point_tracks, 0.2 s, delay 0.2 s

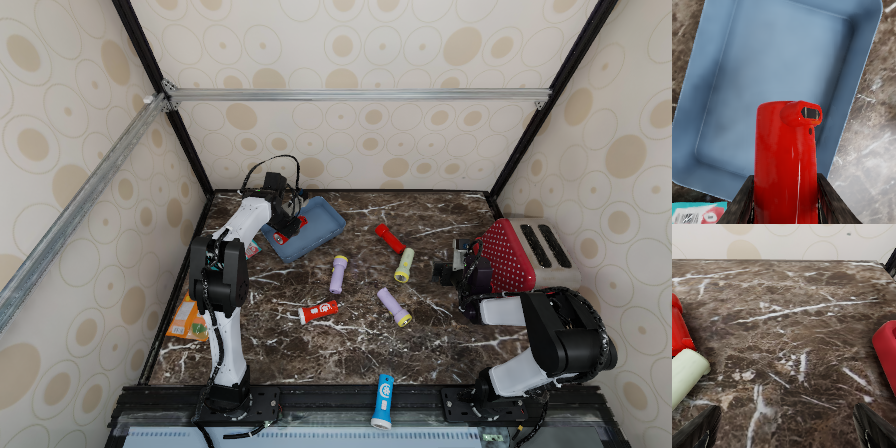R 359 119 949, 1 -38 92, 100 -1 -1, 93. L -143 16 973, 21 30 93, 81 49 -34, 37. Camera 879, 1 -63 -78
0: (464.3, 282.9, 0.838)
1: (431.7, 261.8, 0.950)
2: (467.6, 261.4, 0.948)
10: (277.3, 216.8, 0.862)
11: (298.4, 233.2, 0.964)
12: (285.1, 224.5, 0.983)

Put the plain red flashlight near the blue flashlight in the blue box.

0: (464.3, 282.9, 0.838)
1: (431.7, 261.7, 0.950)
2: (467.6, 261.4, 0.948)
10: (266.4, 202.5, 0.908)
11: (286.6, 217.1, 1.012)
12: (283.1, 213.6, 1.021)
